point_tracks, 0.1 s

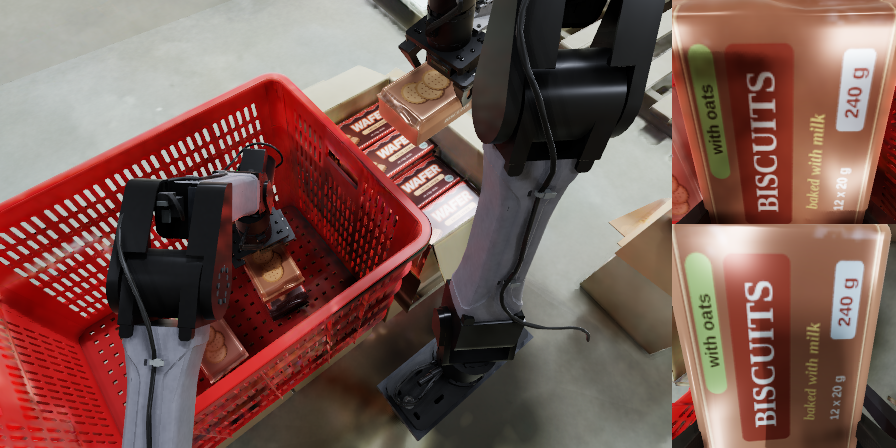R 164 -210 642, 18 41 89, 63 65 -42, 77. L -148 49 847, -7 40 92, 86 -43 25, 76. Camera 911, 0 -50 -87
0: (450.6, 15.5, 0.535)
1: (422.5, 67.5, 0.663)
2: (470.5, 100.5, 0.622)
10: (254.3, 225.0, 0.737)
11: (282.6, 238.1, 0.859)
12: (238.0, 260.1, 0.834)

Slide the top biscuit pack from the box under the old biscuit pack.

0: (452.1, 9.8, 0.527)
1: (423.7, 61.5, 0.654)
2: (469.3, 94.5, 0.617)
10: (253.9, 223.7, 0.735)
11: (281.4, 236.9, 0.857)
12: (238.7, 258.1, 0.834)
